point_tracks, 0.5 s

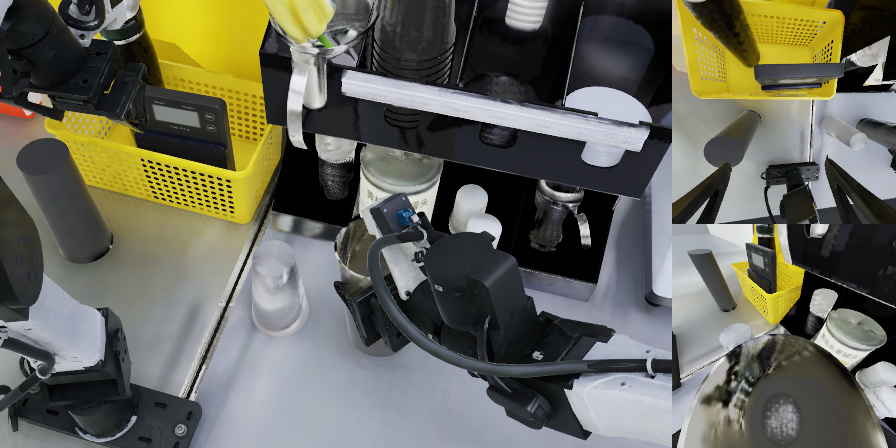R 40 47 747, -52 -32 79, 81 -50 32, 79. L -249 -113 738, 15 41 90, 96 16 -24, 92. Camera 770, 0 -59 -81
0: (447.1, 317.1, 0.652)
1: (336.4, 293.3, 0.731)
2: (410.3, 244.9, 0.763)
10: (36.4, 41.3, 0.630)
11: (145.4, 122.4, 0.725)
12: (51.2, 109.0, 0.751)

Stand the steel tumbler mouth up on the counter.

0: (446.9, 330.7, 0.662)
1: (342.2, 294.1, 0.739)
2: (404.5, 255.9, 0.767)
10: (31.7, 47.0, 0.627)
11: (143.3, 126.6, 0.721)
12: (49.8, 113.2, 0.749)
